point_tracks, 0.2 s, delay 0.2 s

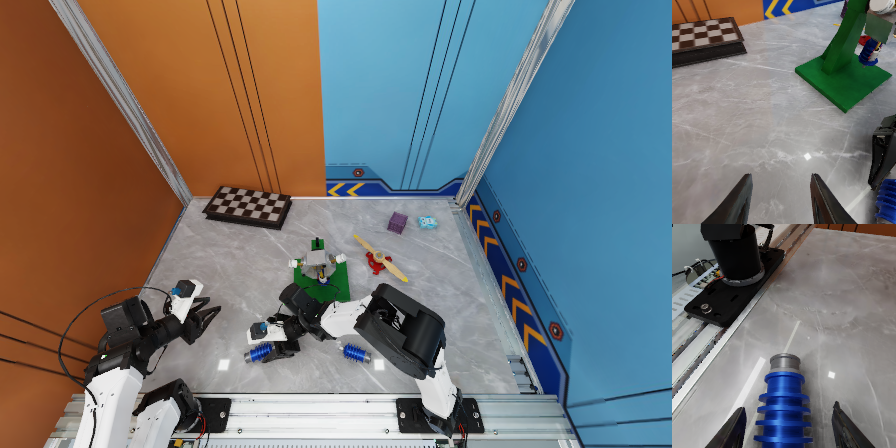R -196 338 714, -80 57 20, -36 -71 60, 61. L -329 215 691, 50 -22 84, 82 42 -38, 43. Camera 796, -1 -64 -77
0: (298.0, 326.5, 0.691)
1: (267.0, 363.5, 0.690)
2: (261.3, 333.8, 0.739)
10: (163.3, 331.2, 0.590)
11: (219.0, 312.2, 0.679)
12: (203.5, 299.2, 0.703)

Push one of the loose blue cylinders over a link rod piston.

0: (298.3, 329.2, 0.697)
1: (267.7, 365.4, 0.698)
2: (262.5, 335.6, 0.748)
10: (163.3, 331.3, 0.590)
11: (219.2, 312.3, 0.679)
12: (203.4, 299.1, 0.703)
